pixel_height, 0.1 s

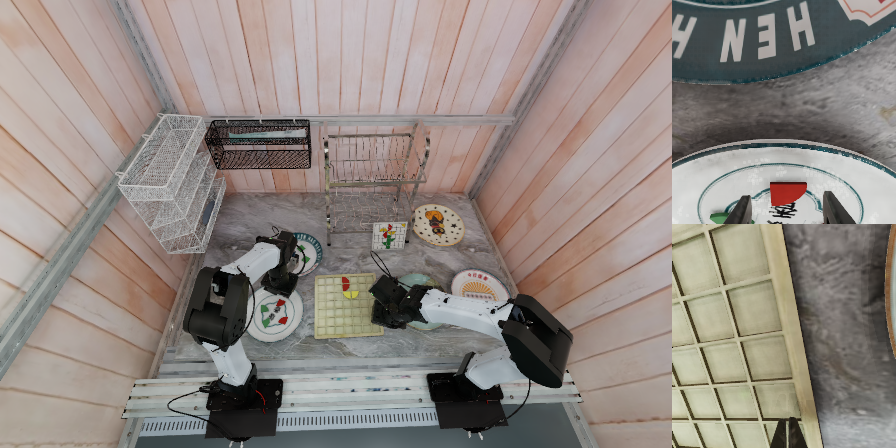R 147 864 301, -22 96 17, 96 24 -16, 1. L -169 855 379, -3 100 -8, 95 1 -32, 39. Camera 892, 1 78 62, 100 -1 0

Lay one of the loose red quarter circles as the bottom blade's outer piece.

R380322009499500497501 L283298024496500501501
